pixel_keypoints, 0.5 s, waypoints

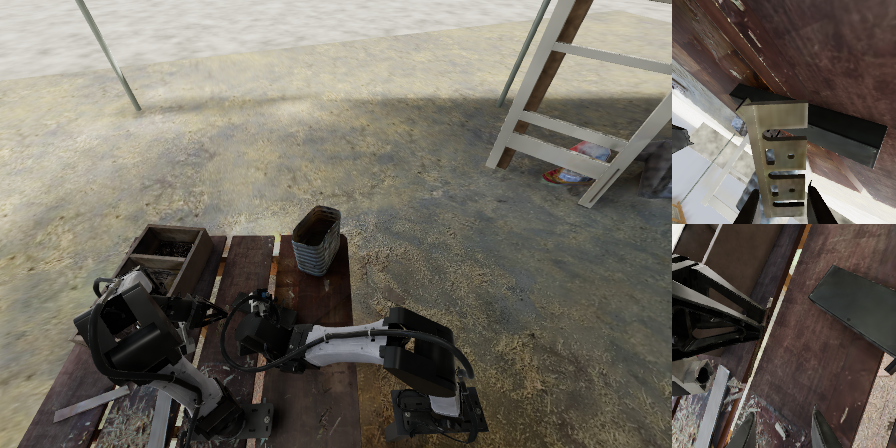R -239 278 724, -68 6 73, 74 9 67, 31. L -318 248 769, 71 30 64, -65 -7 75, 25. Camera 849, 1 -66 -75

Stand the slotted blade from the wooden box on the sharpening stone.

R422675503393658507408657498 L340631478385626480391630491
